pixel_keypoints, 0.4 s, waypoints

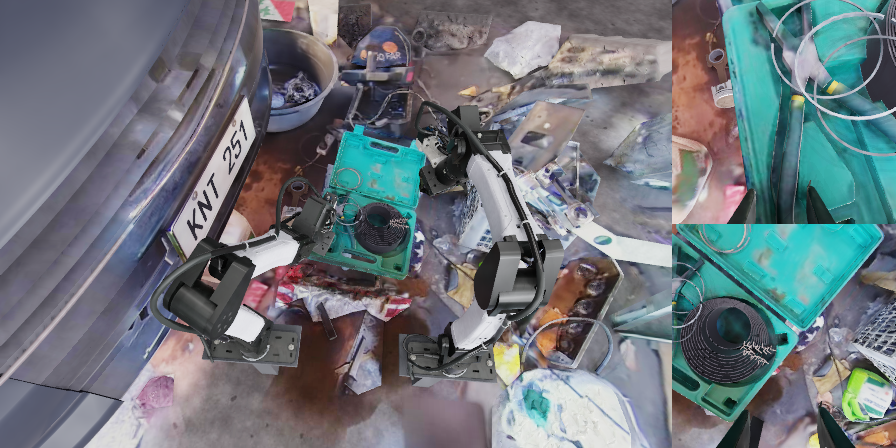R 225 -94 924, -17 17 97, 90 -36 23, 40. L -47 22 1031, 16 -9 98, 89 44 -11, 29. Camera 1276, 1 -49 -87

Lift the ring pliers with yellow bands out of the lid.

R618418501582449500605434502 L473521501486515503480510500
